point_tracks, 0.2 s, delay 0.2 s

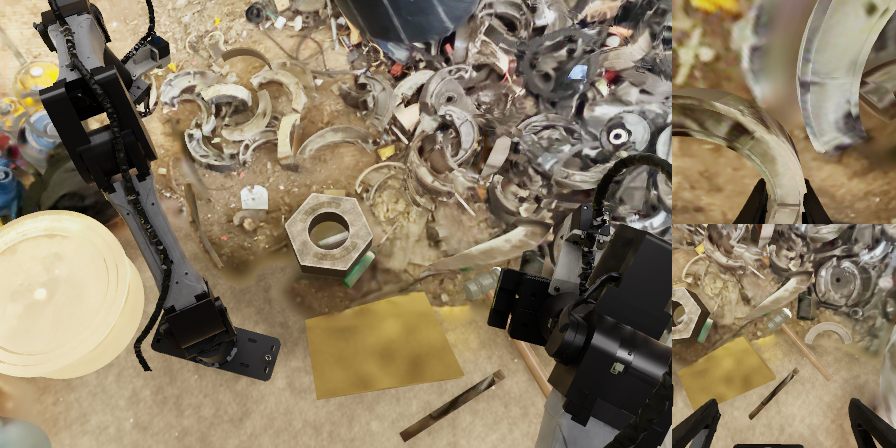R 237 87 643, 11 -8 99, 97 24 -9, 93. L -368 -218 1064, 11 29 95, 77 58 -27, 26. Camera 928, 0 -38 -93
0: (578.4, 328.5, 0.524)
1: (495.7, 288.8, 0.648)
2: (595.8, 313.8, 0.637)
10: (107.9, 72.9, 0.950)
11: (147.8, 114.2, 1.057)
12: (131.3, 101.5, 1.070)

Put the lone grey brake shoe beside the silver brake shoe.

10: (108.1, 74.0, 0.955)
11: (151.6, 116.3, 1.061)
12: (129.3, 98.8, 1.077)
